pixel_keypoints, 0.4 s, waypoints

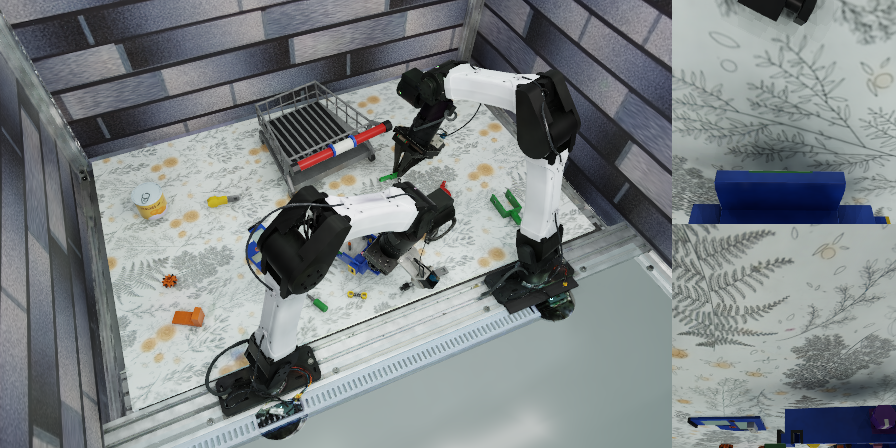R 148 -125 1138, -41 76 50, 61 64 -47, 12. L 95 73 1049, -20 35 91, -63 66 -40, 48. Camera 955, 0 -59 -81

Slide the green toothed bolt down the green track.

R574364460550431463559439470 L580556448557594460577567451
